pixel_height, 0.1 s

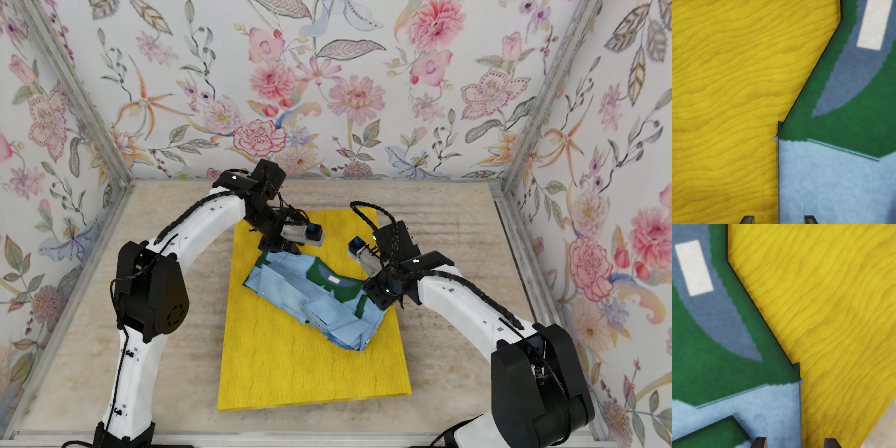R 93 768 462, -22 88 42, 72 -15 67, 25. L -87 763 563, 49 87 6, -27 22 -94, 21. Camera 877, 0 77 64, 100 0 0

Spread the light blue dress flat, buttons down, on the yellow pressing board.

R376289099498499500495 L298252096498498503496
